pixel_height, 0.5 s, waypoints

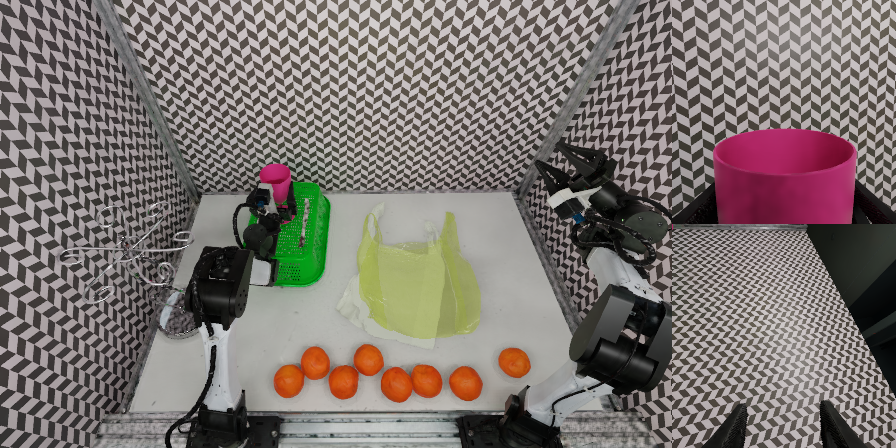R 409 446 521, -73 -30 62, 26 -95 -15, 50. L -170 662 669, 12 -37 92, 99 1 -12, 80. Camera 903, -1 78 63, 100 1 0

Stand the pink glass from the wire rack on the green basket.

R551157457500500500501 L277188230501500500494
